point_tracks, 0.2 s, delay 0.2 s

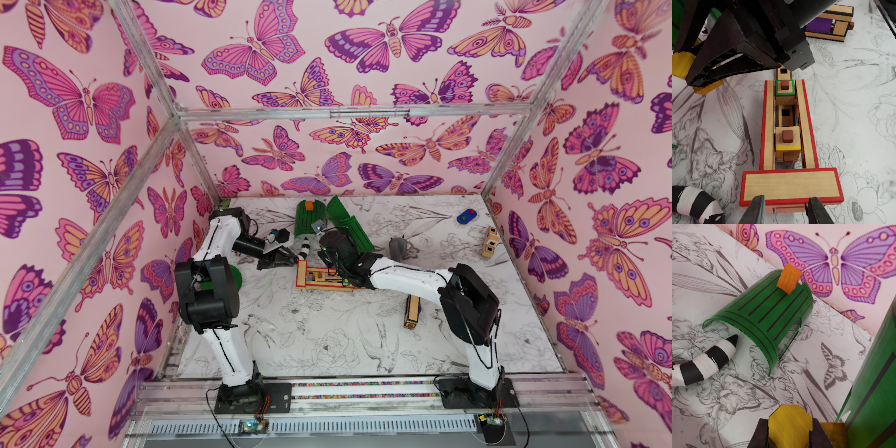R -19 50 893, -27 -36 90, 81 -59 0, 22. L -137 108 845, 84 37 41, -4 78 -63, 26. Camera 888, -1 -62 -78
0: (340.6, 256.9, 0.786)
1: (324.8, 243.4, 0.893)
2: (335.3, 235.7, 0.893)
10: (253.1, 246.4, 0.796)
11: (289.8, 266.4, 0.830)
12: (291.9, 253.3, 0.859)

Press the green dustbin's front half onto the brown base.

0: (325.9, 271.2, 0.729)
1: (320.1, 245.7, 0.832)
2: (326.6, 244.2, 0.831)
10: (253.1, 246.4, 0.796)
11: (289.8, 266.4, 0.830)
12: (291.9, 253.4, 0.859)
